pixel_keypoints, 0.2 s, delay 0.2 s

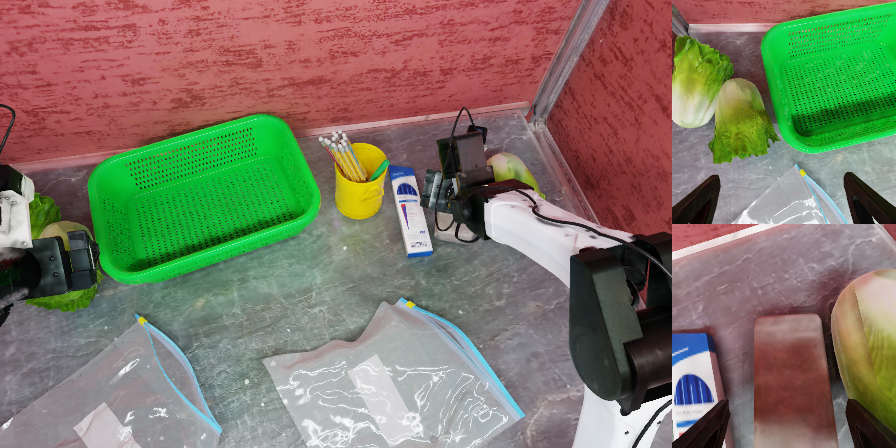R 224 -59 847, 17 -16 97, 97 19 -13, 83. L -362 42 592, -10 -13 99, 99 -14 8, 92. Camera 750, 0 -53 -85

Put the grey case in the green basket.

R623477556593458548643474549 L163582500267539500173558499
